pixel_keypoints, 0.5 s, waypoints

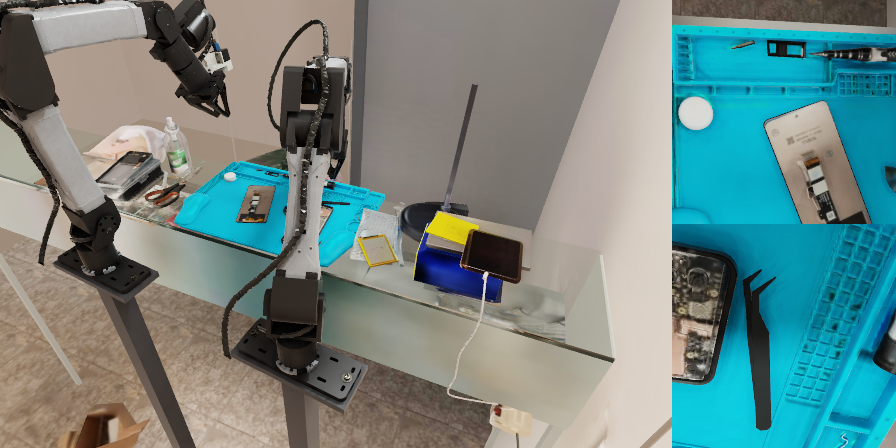R -6 -125 996, 2 76 65, 11 -65 75, 19. L -262 -254 945, 32 49 81, 91 10 -41, 26. Camera 591, 1 -80 -60

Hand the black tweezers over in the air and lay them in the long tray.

R495359500494433498496423494 L356273503394335505380336501
